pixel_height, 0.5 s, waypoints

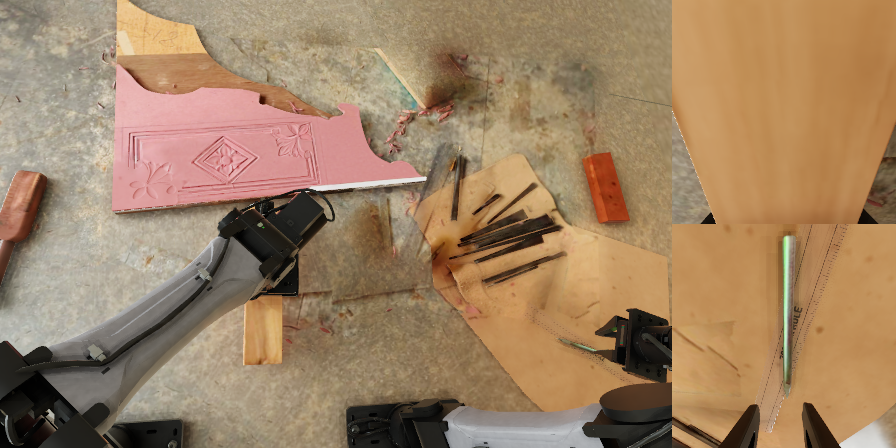R 576 645 -12, -1 100 0, -31 0 -95, 32. L -33 656 91, -1 100 -2, 100 1 4, 61. Camera 712, 13 95 29, 99 -14 0

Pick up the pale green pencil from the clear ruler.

R604344067500500500499 L266281045501500499489
